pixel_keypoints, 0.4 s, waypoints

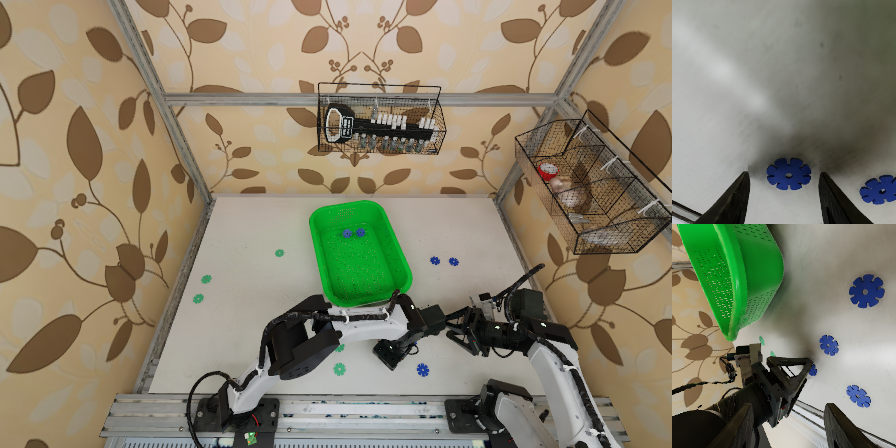R 280 260 764, -71 10 69, 49 78 39, 50. L 148 354 829, -1 64 77, 70 -54 45, 51. Camera 882, 0 -64 -77

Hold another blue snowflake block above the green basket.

R662665500605640498615669502 L561672506562682503548707509
